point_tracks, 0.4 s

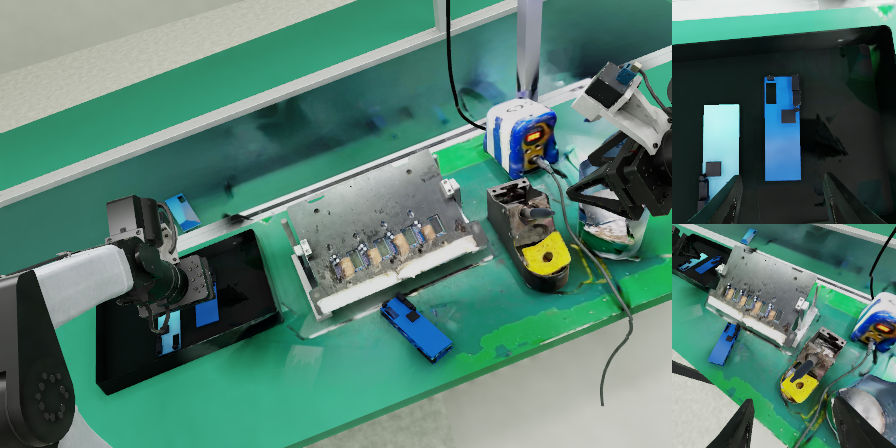R 289 -55 619, -49 11 86, 60 -67 43, 60. L -230 111 865, 9 26 96, 95 -31 -1, 60. Camera 710, -23 -66 -72
0: (702.7, 151.8, 0.515)
1: (575.1, 198.6, 0.602)
2: (603.1, 154.1, 0.636)
10: (160.8, 282.0, 0.749)
11: (215.0, 286.0, 0.864)
12: (167.4, 301.4, 0.865)

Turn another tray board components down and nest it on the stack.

0: (702.8, 152.2, 0.515)
1: (575.2, 199.0, 0.602)
2: (603.1, 154.3, 0.636)
10: (161.1, 280.6, 0.755)
11: (215.0, 283.5, 0.870)
12: (168.0, 298.9, 0.872)
